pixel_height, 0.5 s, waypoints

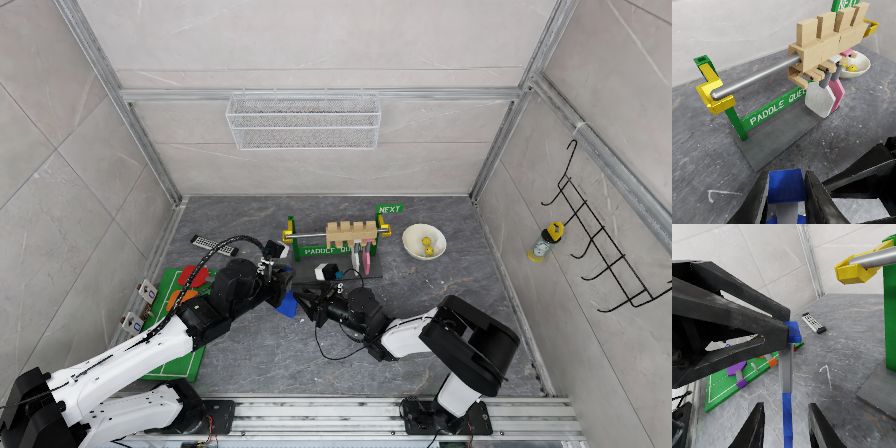R -89 728 380, -87 9 48, 47 38 80, 32. L -123 677 411, 51 45 73, 82 0 -57, 26. Camera 890, 0 77 64, 100 0 0

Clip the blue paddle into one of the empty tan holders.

R290286160503495501499 L287272212500500500474
